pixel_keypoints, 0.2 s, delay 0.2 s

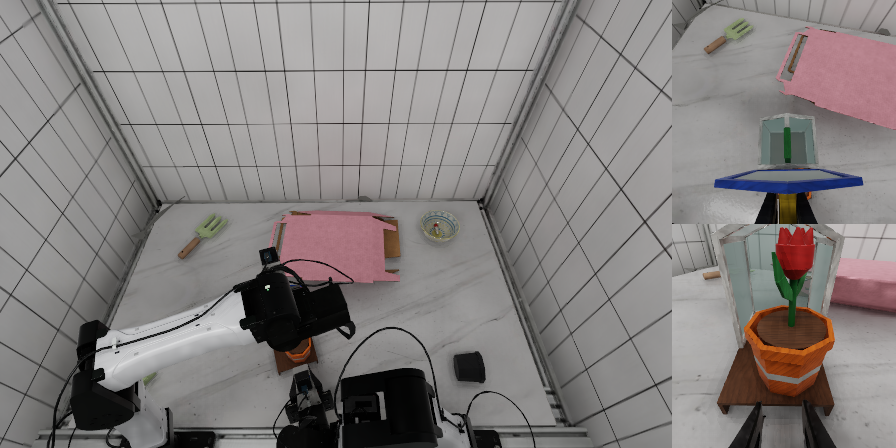R -80 350 829, -29 -58 76, 95 -25 18, 26. L -110 151 702, -22 -4 98, 95 -24 20, 10. Camera 898, -1 -66 -75

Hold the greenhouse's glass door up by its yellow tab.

R478799497457726497473718497 L450640500451611499438615501
